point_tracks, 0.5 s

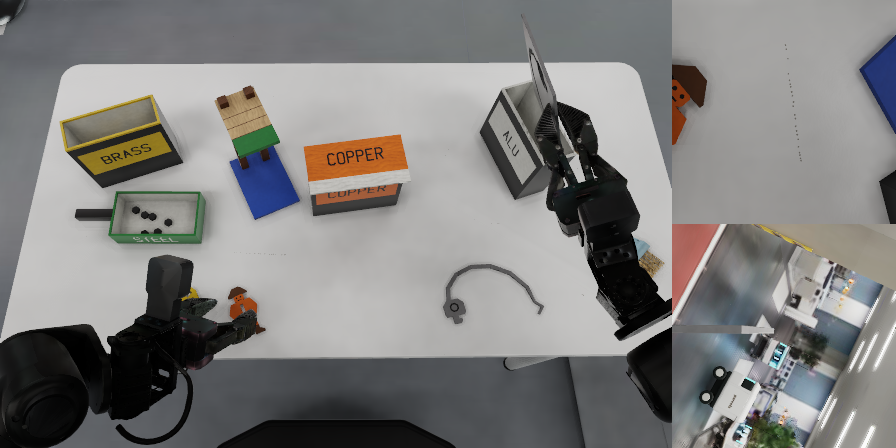R 288 -149 657, -15 -91 38, 89 -29 -35, 4. L -169 138 816, 28 -14 95, 95 20 -25, 61. Camera 848, 1 -37 -93
0: (585.1, 192.3, 0.612)
1: (544.9, 114.7, 0.661)
2: (563.9, 108.0, 0.653)
10: (191.9, 334.3, 0.702)
11: (255.2, 314.6, 0.805)
12: (211.0, 302.5, 0.826)

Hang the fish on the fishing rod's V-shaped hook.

0: (613.0, 174.8, 0.621)
1: (560.7, 100.7, 0.663)
2: (575.5, 94.9, 0.661)
10: (165.5, 324.0, 0.695)
11: (210.2, 307.2, 0.818)
12: (160.1, 316.4, 0.812)
